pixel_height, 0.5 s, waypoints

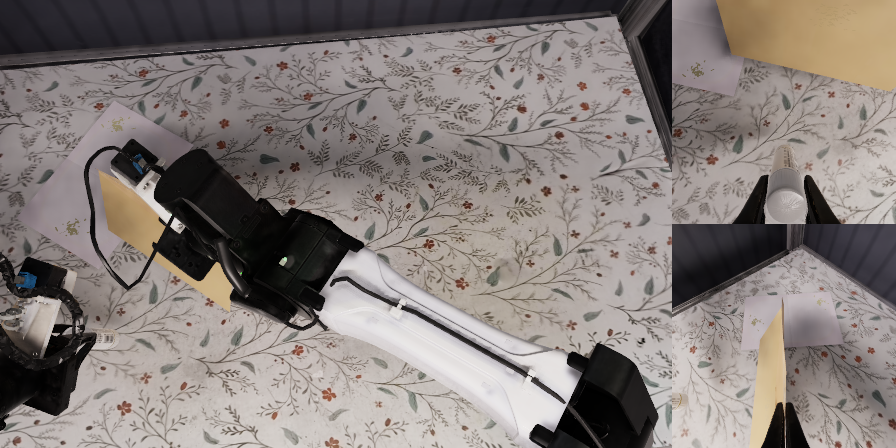R -185 569 220, -67 61 43, 54 0 84, 2. L -293 617 82, 18 85 49, 95 -2 -31, 25. Camera 765, 1 94 34, 100 -1 0

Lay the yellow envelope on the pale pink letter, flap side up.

R244209212502498503498 L088342094485496507487
